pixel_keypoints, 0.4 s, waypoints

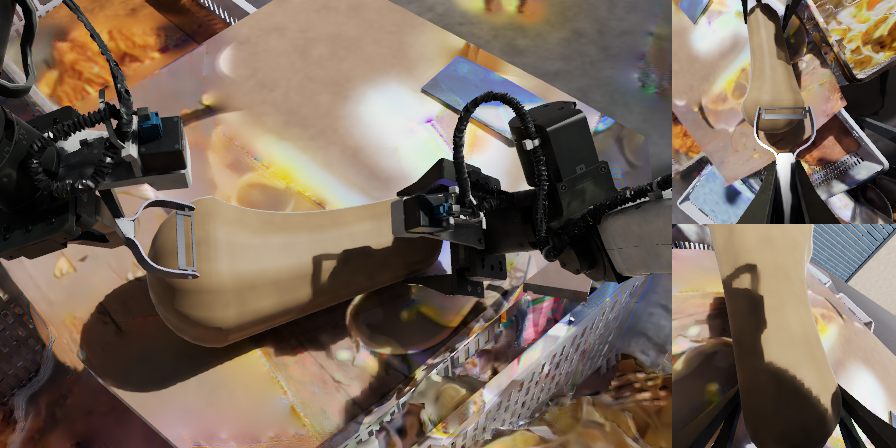R 78 13 803, -80 13 59, -3 -98 17, 86. L -178 2 615, 38 39 84, 13 88 -46, 17. Camera 702, -15 -58 -80

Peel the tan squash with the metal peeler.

R678451527571545500570464520 L260365541361466546360432530
